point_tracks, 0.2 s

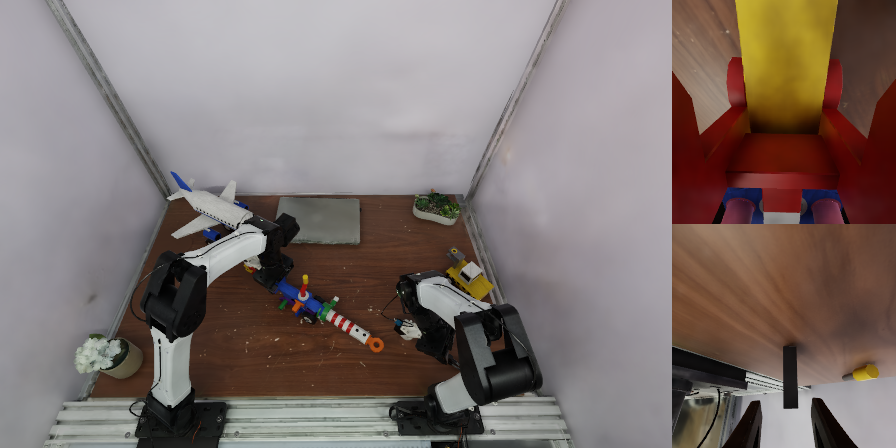R 280 331 816, 46 76 46, 52 -65 55, 36. L -172 174 933, -2 63 78, 53 -65 55, 52. Camera 896, 1 -63 -78
0: (430.1, 324.4, 0.761)
1: (441.7, 363.0, 0.800)
2: (448.9, 343.7, 0.832)
10: (271.5, 261.3, 0.840)
11: (284.6, 274.4, 0.953)
12: (269.2, 292.9, 0.914)

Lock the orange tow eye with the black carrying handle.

0: (430.3, 325.7, 0.771)
1: (440.8, 361.8, 0.817)
2: (447.9, 342.9, 0.846)
10: (271.5, 261.3, 0.840)
11: (283.1, 276.2, 0.949)
12: (270.8, 291.1, 0.917)
